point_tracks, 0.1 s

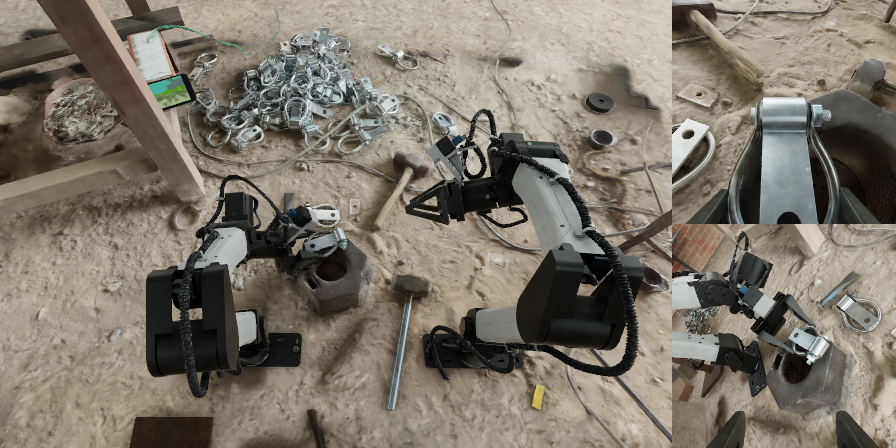R 148 -35 702, -92 14 38, 33 -25 91, 55. L -47 48 829, 85 4 52, 30 77 -56, 65. Camera 816, -1 -52 -86
0: (481.9, 194.5, 0.657)
1: (411.4, 209.7, 0.668)
2: (417.1, 201.7, 0.736)
10: (263.5, 244.9, 0.767)
11: (320.0, 261.3, 0.806)
12: (309.8, 230.8, 0.853)

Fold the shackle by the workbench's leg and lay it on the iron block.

0: (481.9, 194.5, 0.657)
1: (411.4, 209.8, 0.668)
2: (417.1, 201.6, 0.737)
10: (263.8, 245.2, 0.767)
11: (321.0, 264.9, 0.802)
12: (308.9, 229.0, 0.858)
